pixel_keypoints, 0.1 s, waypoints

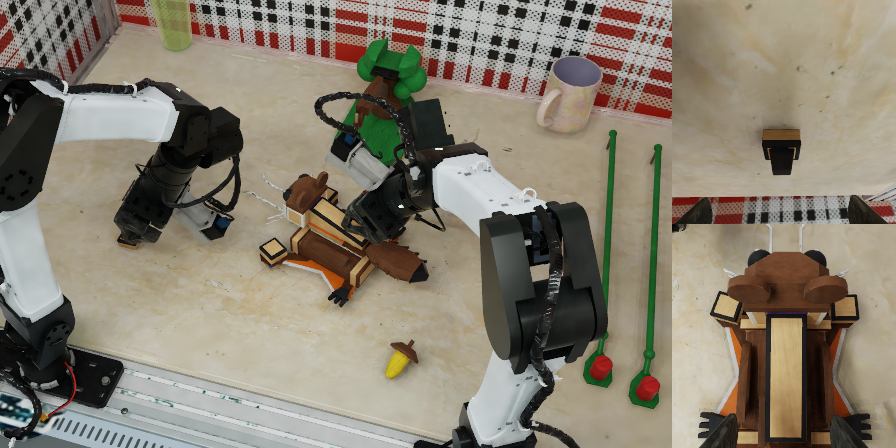R 34 -15 1090, -53 21 82, 57 -63 53, 54. L -295 -10 1155, -47 46 76, -27 74 -61, 82. Camera 952, 0 -64 -77

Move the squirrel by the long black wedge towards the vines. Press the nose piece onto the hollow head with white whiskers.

R572455502507510501537460503 L330431502297517509317464494
